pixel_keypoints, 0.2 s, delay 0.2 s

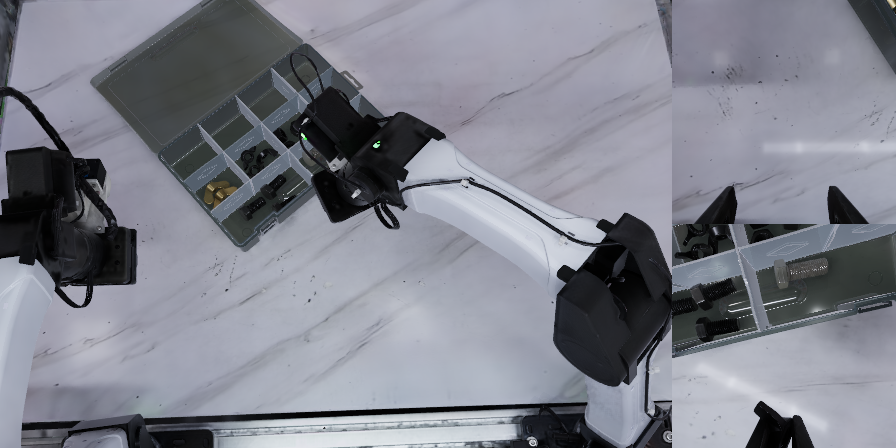R 13 -42 859, -17 9 98, 88 -43 20, 15. L -292 47 807, -1 12 99, 100 -3 2, 59. Camera 901, 0 -33 -94

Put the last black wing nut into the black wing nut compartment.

R448360528416375517424358513 L236543497306546498242550498
